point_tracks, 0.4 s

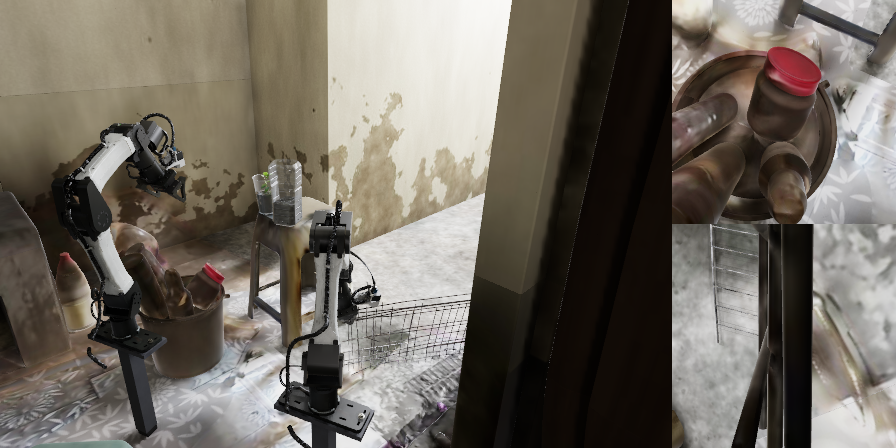R 43 302 1404, 23 73 64, 21 61 -77, 16. L -502 -85 1341, 19 61 77, 92 17 -36, 94. Camera 1107, 0 -92 -39
0: (341.4, 295.5, 1.327)
1: (348.4, 315.1, 1.417)
2: (351.0, 323.8, 1.390)
10: (149.5, 167.8, 1.249)
11: (184.9, 198.6, 1.321)
12: (155.4, 193.1, 1.362)

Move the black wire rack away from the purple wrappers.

0: (342.7, 296.4, 1.323)
1: (352.2, 318.7, 1.404)
2: (353.8, 323.4, 1.388)
